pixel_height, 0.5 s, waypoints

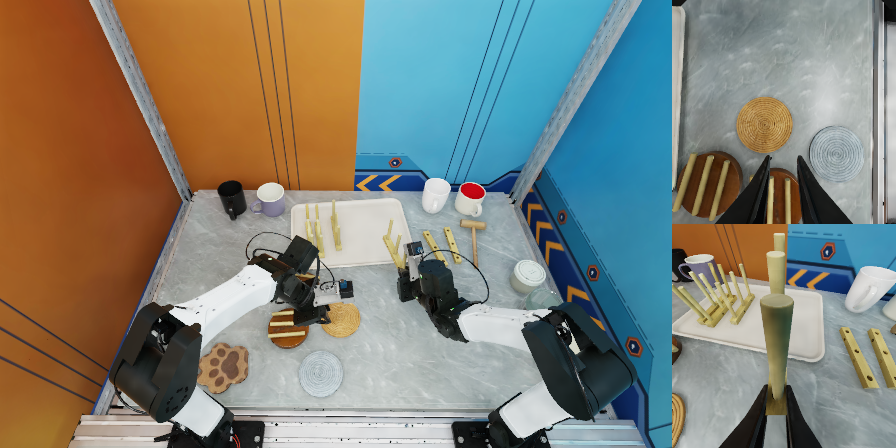R 184 784 504, -26 49 83, 96 0 30, 18. L -22 774 373, 50 86 2, 7 -2 -100, 28. Camera 874, 0 76 65, 100 0 0

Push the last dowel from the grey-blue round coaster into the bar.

R382255067498510498482 L286325070497500561501
